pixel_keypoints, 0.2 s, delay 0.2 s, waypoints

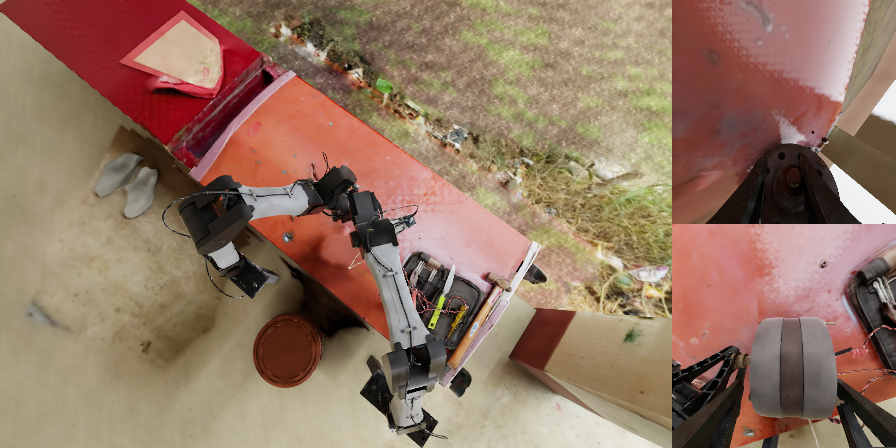R 110 32 811, 21 2 98, 38 92 -10, 92. L 83 -35 880, 69 22 69, 71 -41 -57, 34. Camera 894, 0 -24 -97

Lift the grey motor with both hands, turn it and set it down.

R534520505531493505546547503 L502465493534475495523485490
